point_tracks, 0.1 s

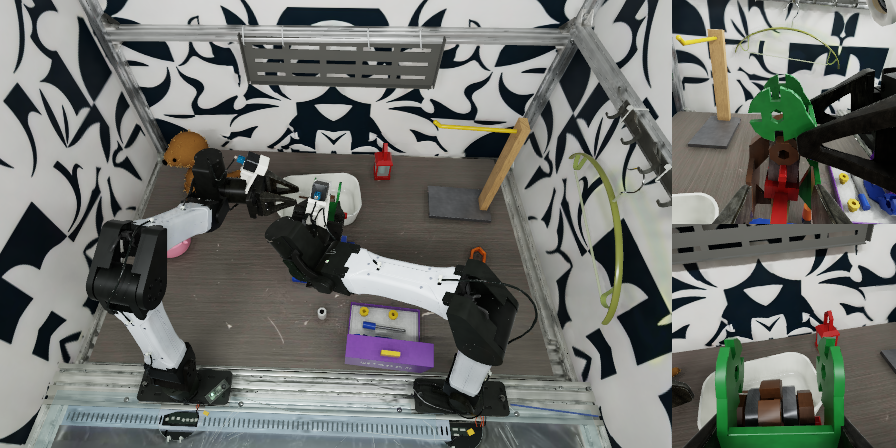R -26 -43 822, 17 -68 72, 98 19 -5, 59. L -98 -64 848, 100 8 -4, -9 81 -58, 37. Camera 925, 0 -57 -82
0: (312.4, 243.8, 0.736)
1: (306.3, 200.6, 0.823)
2: (342.1, 207.6, 0.820)
10: (238.9, 190.9, 0.853)
11: (289.9, 205.1, 0.831)
12: (293.9, 185.4, 0.864)

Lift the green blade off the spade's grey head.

0: (312.4, 247.4, 0.714)
1: (316.2, 203.9, 0.799)
2: (334.7, 207.8, 0.797)
10: (238.9, 190.8, 0.852)
11: (289.9, 205.1, 0.831)
12: (293.9, 185.2, 0.864)
